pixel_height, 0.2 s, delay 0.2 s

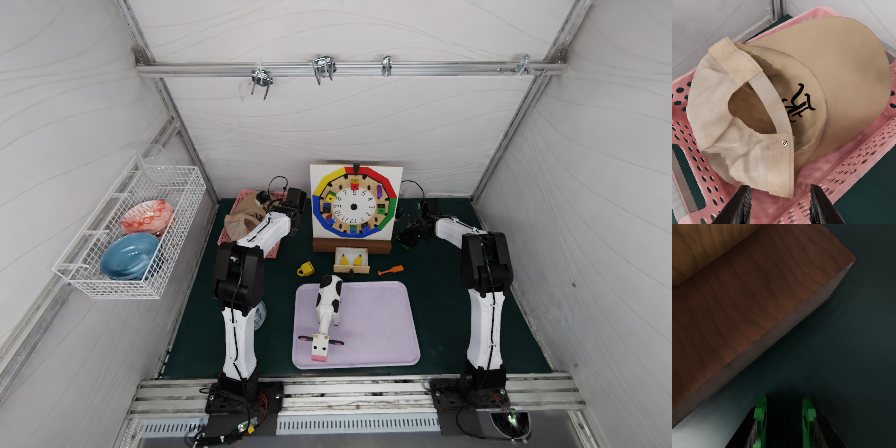R 256 859 651, -42 82 40, 68 -1 73, 33. L -239 746 629, -60 63 50, 66 3 75, 35. Camera 881, 0 77 64, 100 0 0

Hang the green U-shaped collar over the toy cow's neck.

R406235063490502503489 L289227182472572531501
